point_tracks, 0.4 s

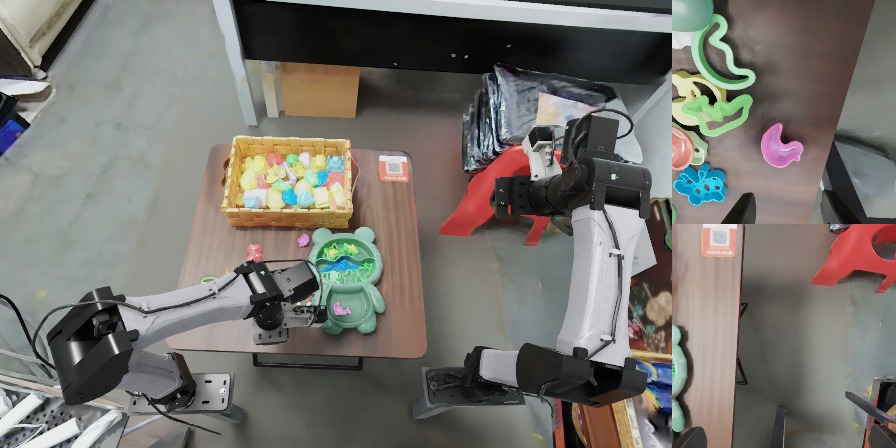R 339 -45 748, -3 1 100, 100 1 3, 92. L -133 226 869, -3 50 86, 11 86 -50, 38. Camera 933, 2 -50 -87
0: (556.5, 193.9, 0.628)
1: (489.2, 199.4, 0.746)
2: (548.7, 199.8, 0.749)
10: (267.5, 311.4, 0.765)
11: (274.6, 342.6, 0.854)
12: (273.7, 315.7, 0.883)

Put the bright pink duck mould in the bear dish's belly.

0: (556.5, 193.9, 0.627)
1: (489.2, 199.4, 0.746)
2: (548.7, 199.8, 0.749)
10: (268.3, 314.8, 0.791)
11: (275.3, 346.1, 0.879)
12: (274.2, 316.3, 0.912)
